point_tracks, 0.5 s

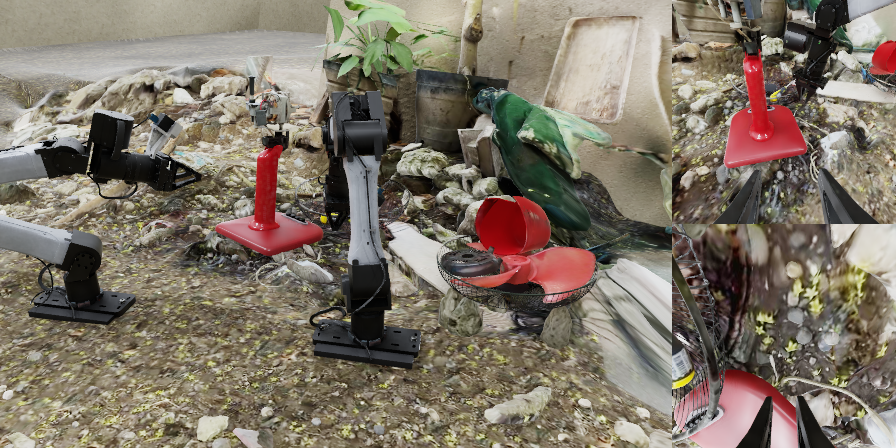R -3 1 1352, -10 86 50, 9 51 -86, 21. L -310 -106 1154, 77 6 64, 60 31 -74, 46. Camera 622, 0 -91 -41
0: (339.6, 181.2, 1.292)
1: (334.0, 220.2, 1.369)
2: (335.4, 228.5, 1.334)
10: (134.6, 167.4, 1.077)
11: (197.3, 178.2, 1.129)
12: (185.1, 170.6, 1.178)

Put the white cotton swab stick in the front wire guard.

0: (336.4, 185.4, 1.296)
1: (329.8, 222.3, 1.378)
2: (331.3, 231.4, 1.344)
